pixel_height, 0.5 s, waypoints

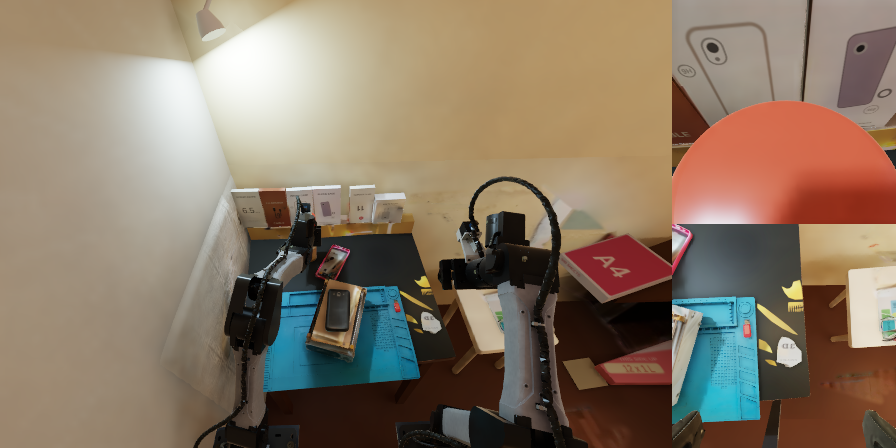R 291 576 371, -2 88 48, 100 0 3, 93. L -108 747 685, -1 47 88, 100 3 -1, 56. Camera 899, -1 73 69, 100 1 0

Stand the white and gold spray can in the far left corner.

R461276322 L282217202514477498459
